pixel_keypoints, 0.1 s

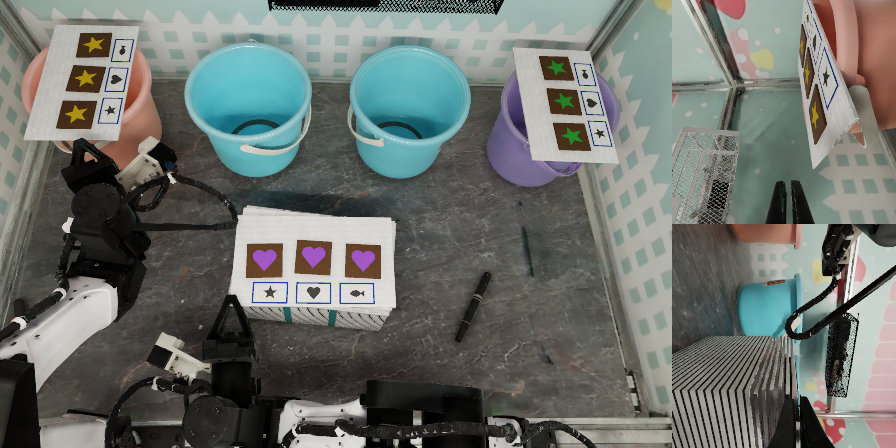R -155 121 732, -7 -91 41, 4 -41 -91, 3. L -386 -115 744, -52 -78 35, -5 44 90, 0. Camera 873, 5 -42 -91

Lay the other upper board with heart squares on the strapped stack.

R397745501400625512395615490 L278478506258404529241371481
